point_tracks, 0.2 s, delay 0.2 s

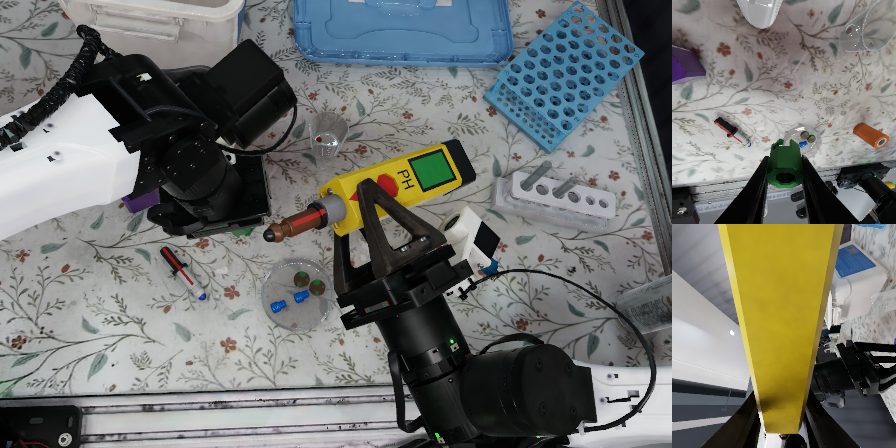R 18 -16 452, -44 -90 8, -49 32 81, 35. L -108 -6 612, 9 27 96, 98 -20 -3, 31. Camera 694, 11 -34 -93
0: (425.6, 340.4, 0.442)
1: (376.9, 191.2, 0.430)
2: (341.1, 214.9, 0.474)
10: (201.0, 179.4, 0.497)
11: (259.2, 213.5, 0.611)
12: (213.2, 222.8, 0.613)

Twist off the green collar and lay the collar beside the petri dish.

0: (425.6, 340.4, 0.442)
1: (364.7, 199.3, 0.444)
2: (351.7, 207.9, 0.460)
10: (224.8, 195.3, 0.553)
11: (240.3, 235.0, 0.666)
12: (223.2, 236.9, 0.663)
